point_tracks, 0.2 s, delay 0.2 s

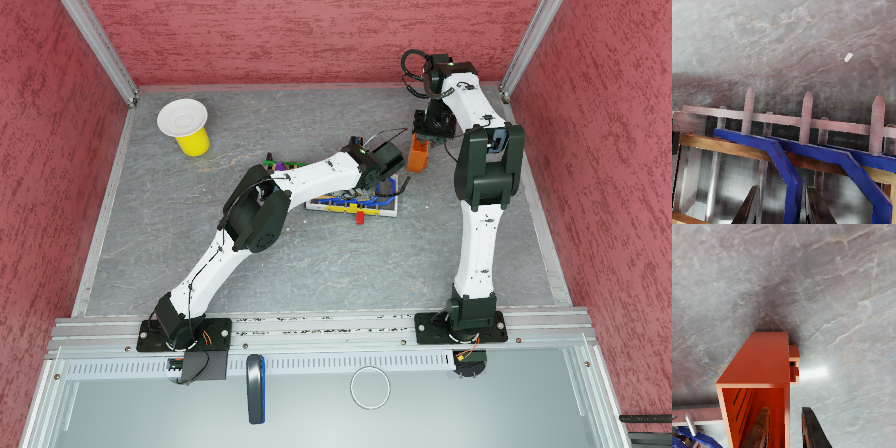R 237 -209 1039, 1 37 93, 98 17 -7, 23. L 22 -101 1042, -21 -5 98, 97 8 22, 29. Camera 917, 0 -46 -89
0: (438.0, 114.9, 0.927)
1: (419.1, 142.3, 1.040)
2: (435.7, 144.8, 1.037)
10: (356.5, 183.2, 0.925)
11: (353.5, 186.4, 1.047)
12: (335.2, 184.4, 1.037)

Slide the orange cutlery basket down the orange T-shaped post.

10: (356.6, 182.2, 0.920)
11: (354.3, 184.9, 1.042)
12: (335.8, 182.9, 1.032)
